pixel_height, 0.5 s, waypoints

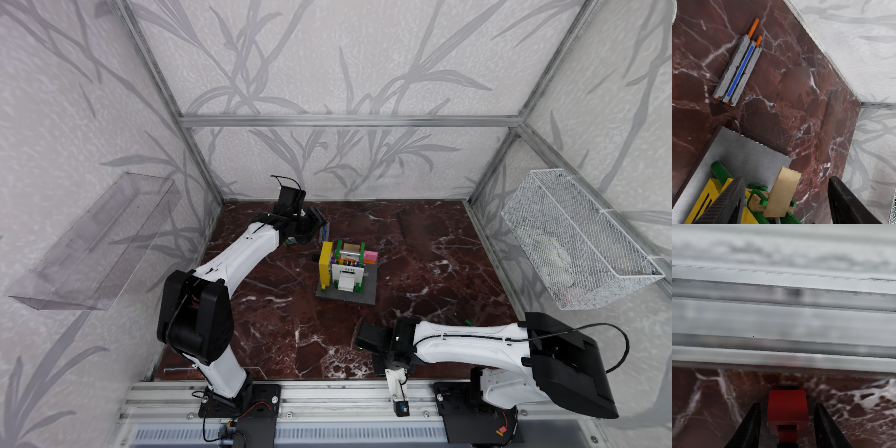R 146 778 126, -1 100 -4, -100 -1 -8, 39. L -50 611 494, 46 71 54, 66 -68 33, 59. Camera 800, 0 77 64, 100 0 0

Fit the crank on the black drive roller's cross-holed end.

R387367018501499499499 L321230096502533569501
